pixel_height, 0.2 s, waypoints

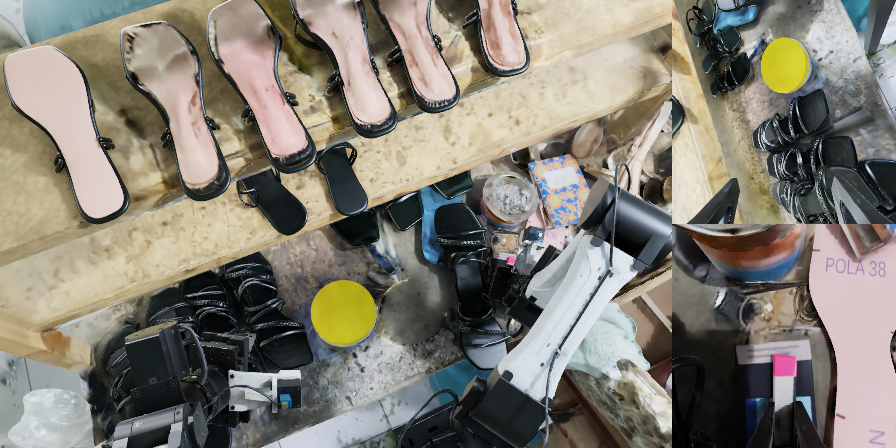R 351 1024 309, 11 84 52, 97 2 -25, 15. L -124 767 106, 33 82 46, -1 49 -87, 68. Camera 1056, 0 92 38, 100 0 0

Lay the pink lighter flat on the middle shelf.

R513275040499501501497 L248362289500500500501
